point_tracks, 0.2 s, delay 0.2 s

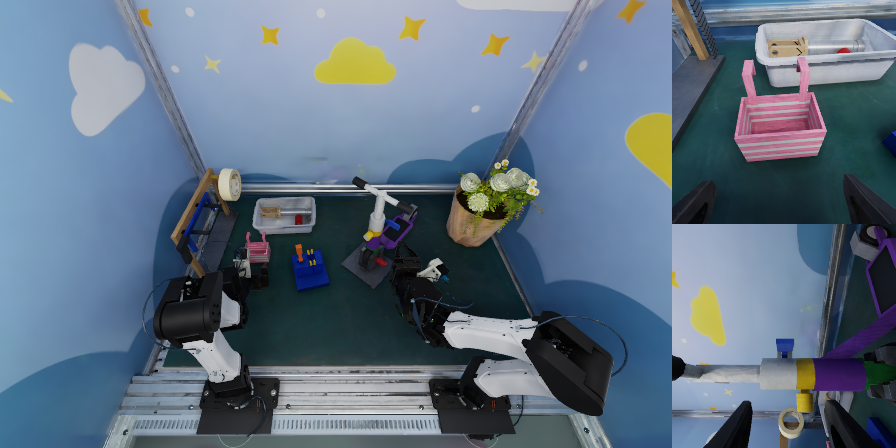R 179 76 790, -5 -76 65, 0 65 76, 50. L -289 143 951, 0 -45 89, 100 0 0, 93. Camera 870, 0 -65 -76
0: (408.6, 289.2, 0.711)
1: (401.6, 243.3, 0.763)
2: (397.2, 257.6, 0.816)
10: (240.7, 289.2, 0.844)
11: (267.9, 266.0, 0.951)
12: (234.8, 265.8, 0.951)

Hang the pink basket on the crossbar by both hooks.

0: (408.6, 289.1, 0.711)
1: (401.6, 243.2, 0.763)
2: (397.2, 257.6, 0.816)
10: (243.8, 285.2, 0.858)
11: (269.3, 261.8, 0.965)
12: (236.2, 262.5, 0.962)
